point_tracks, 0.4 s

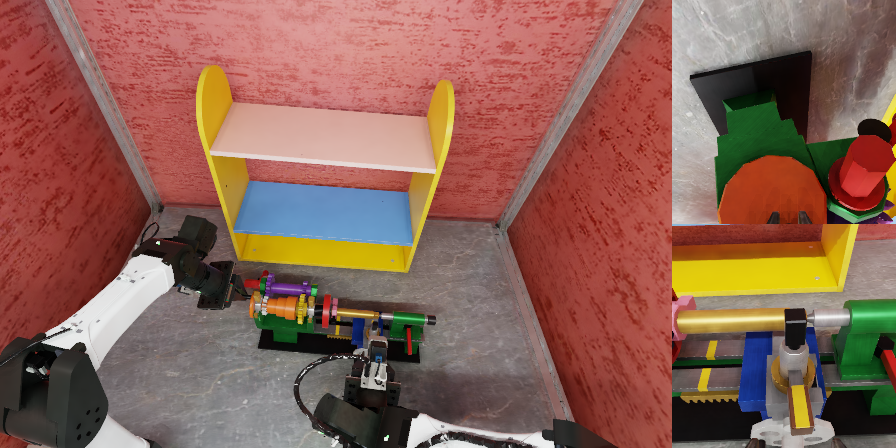R 75 280 734, 10 -44 89, 99 10 -6, 34. L -215 165 803, 43 46 78, 11 -88 45, 9. Camera 882, 3 -66 -75
0: (371.1, 411.1, 0.626)
1: (358.9, 356.9, 0.735)
2: (384.9, 360.2, 0.732)
10: (203.7, 278.8, 0.709)
11: (243.1, 290.1, 0.809)
12: (240.0, 302.7, 0.796)

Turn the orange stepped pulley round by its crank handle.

0: (371.2, 411.1, 0.626)
1: (359.0, 356.9, 0.735)
2: (385.0, 360.2, 0.732)
10: (202.0, 283.0, 0.702)
11: (241.3, 296.3, 0.800)
12: (239.2, 305.0, 0.790)
